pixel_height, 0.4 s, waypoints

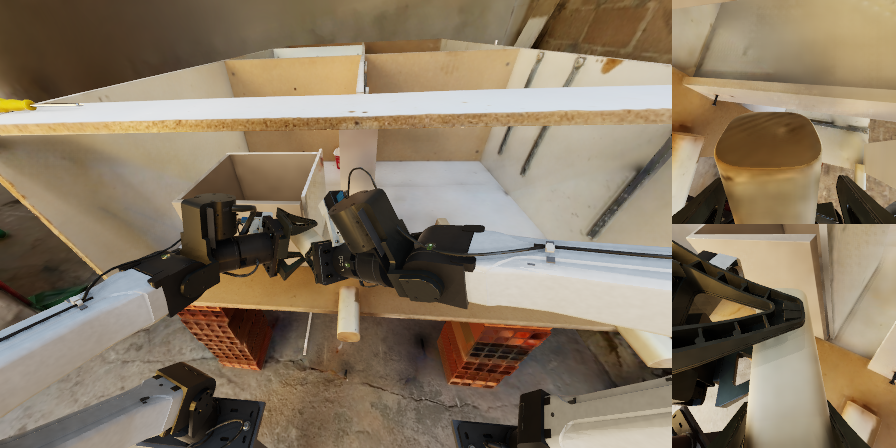R -44 335 318, -58 54 62, 81 30 50, 47. L -72 329 358, 78 32 54, 27 -95 18, 80. Camera 565, -3 63 78, 100 4 0

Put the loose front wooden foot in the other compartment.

R328257238500502499454 L303243239500504500501
